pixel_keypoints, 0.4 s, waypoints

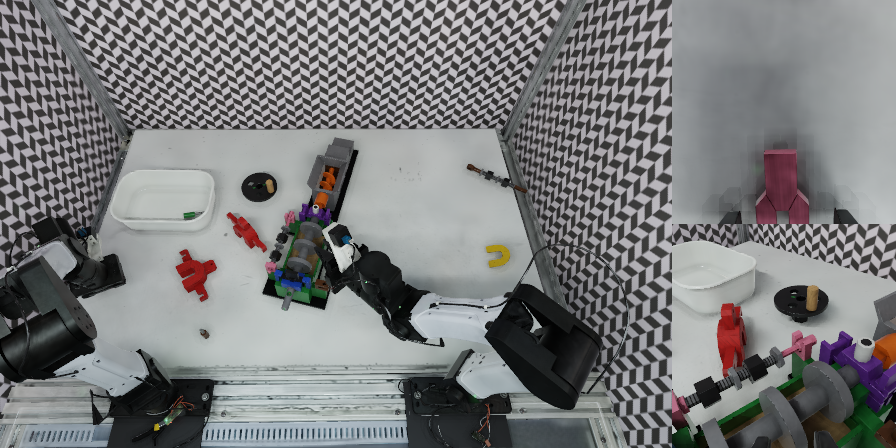R -26 51 835, -64 -49 59, 75 -56 35, 18. L -525 136 920, -10 30 95, 92 -34 21, 41. Camera 880, 1 -52 -85

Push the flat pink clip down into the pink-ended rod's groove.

R526584500482542501493529499 L253573505293579505263594503
